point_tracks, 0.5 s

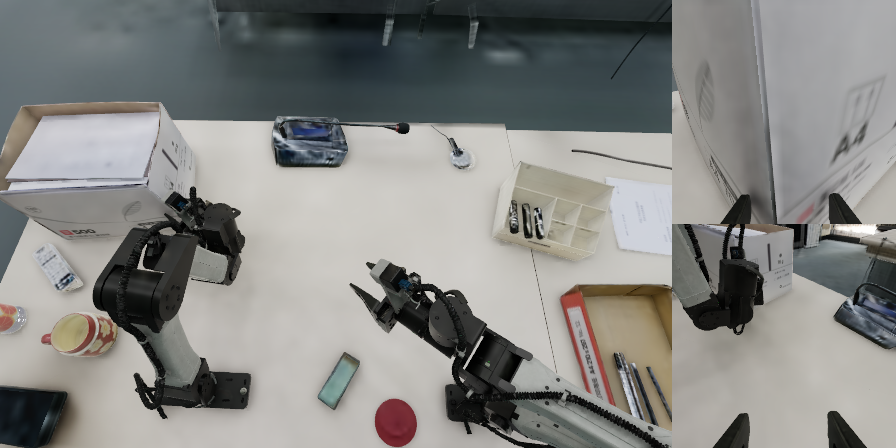R 51 98 625, -74 -46 48, 63 -71 30, 46. L -382 -36 817, -84 -45 31, 53 -78 32, 45. Camera 835, 0 -38 -92
0: (420.6, 316.6, 0.567)
1: (352.7, 291.7, 0.615)
2: (374.7, 264.2, 0.635)
10: (212.8, 231.7, 0.780)
11: (185.3, 198.5, 0.827)
12: (166.8, 219.5, 0.807)

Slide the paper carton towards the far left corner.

0: (420.6, 316.5, 0.567)
1: (352.7, 291.7, 0.615)
2: (374.7, 264.2, 0.635)
10: (201.0, 228.7, 0.788)
11: (170.6, 199.6, 0.833)
12: (154.0, 220.6, 0.811)
